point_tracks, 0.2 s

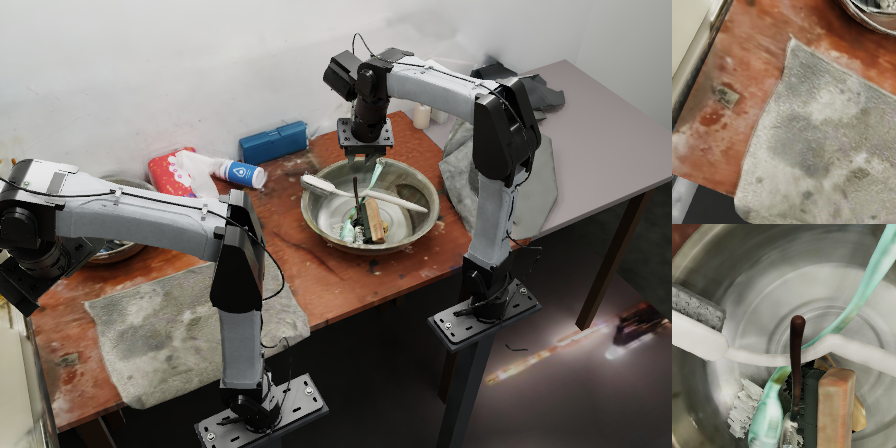R 45 -129 1292, -12 51 85, 99 -3 15, 32. L -398 68 926, -24 28 93, 63 -69 37, 92. Camera 1007, 0 -70 -71
0: (368.4, 120.1, 1.190)
1: (345.8, 159.4, 1.288)
2: (371.7, 159.0, 1.296)
10: (41.5, 251.7, 0.814)
11: (87.3, 244.3, 0.946)
12: (25.4, 300.4, 0.905)

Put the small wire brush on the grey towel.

0: (364.8, 123.3, 1.196)
1: (343.6, 161.6, 1.295)
2: (369.1, 161.5, 1.302)
10: (35.9, 250.7, 0.805)
11: (81.3, 240.3, 0.937)
12: (18.5, 296.8, 0.898)
